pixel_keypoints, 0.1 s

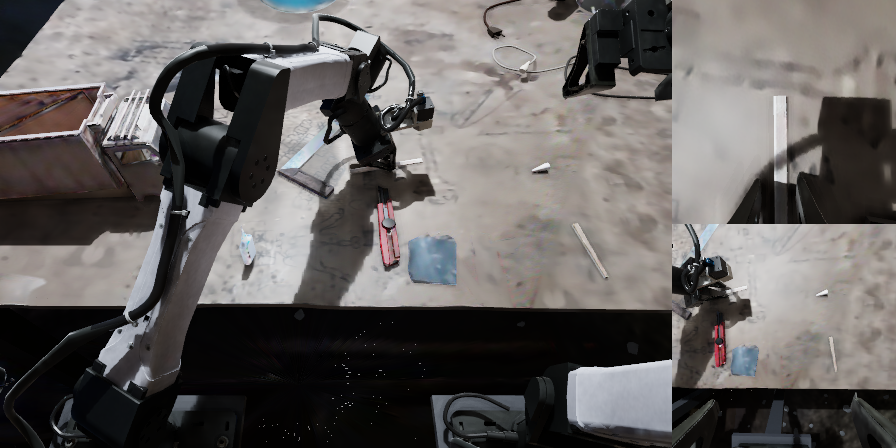R 284 -136 406, -2 15 99, 100 2 2, 92. L 96 -118 755, 49 43 76, 18 80 -57, 23. Camera 557, 0 -59 -81

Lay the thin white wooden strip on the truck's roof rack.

R881176500 L521350502552418506548402496
